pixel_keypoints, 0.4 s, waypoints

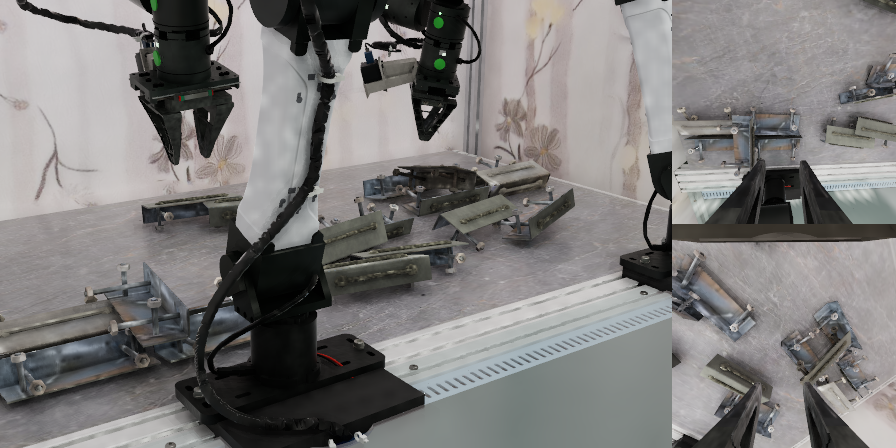R 137 -149 1292, -15 88 46, 4 -46 89, 45. L -164 -82 933, -3 87 49, 84 -25 49, 35. Camera 401, 0 -95 -30

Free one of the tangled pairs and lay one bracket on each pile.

R578268481559393474581379474 L431256622443388614406401607
